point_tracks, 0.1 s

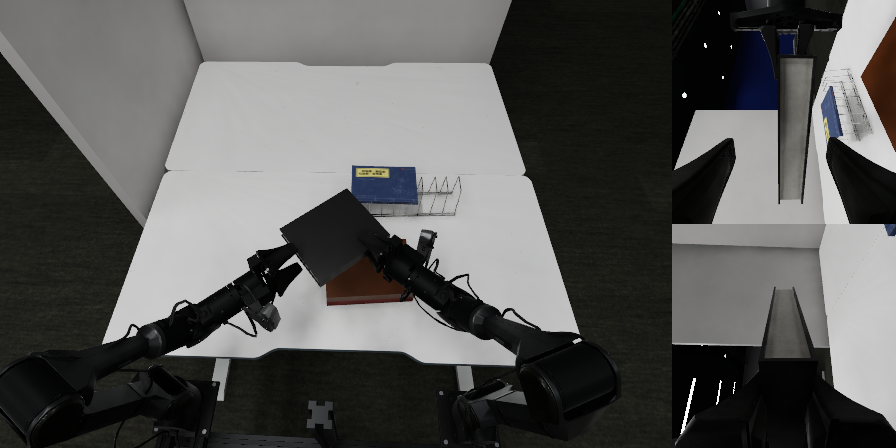R 61 34 800, -74 -55 39, 4 53 84, 27. L -86 73 770, 80 -51 30, 3 53 85, 78. Camera 964, -2 -55 -84
0: (412.3, 275.0, 0.754)
1: (365.7, 234.5, 0.780)
2: (365.2, 245.8, 0.820)
10: (240.6, 294.4, 0.734)
11: (295.8, 270.8, 0.811)
12: (290.0, 248.7, 0.728)

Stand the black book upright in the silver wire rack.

0: (425.6, 268.4, 0.757)
1: (378.6, 231.7, 0.796)
2: (378.8, 236.0, 0.813)
10: (234.2, 299.9, 0.730)
11: (290.3, 276.7, 0.810)
12: (284.1, 253.8, 0.726)
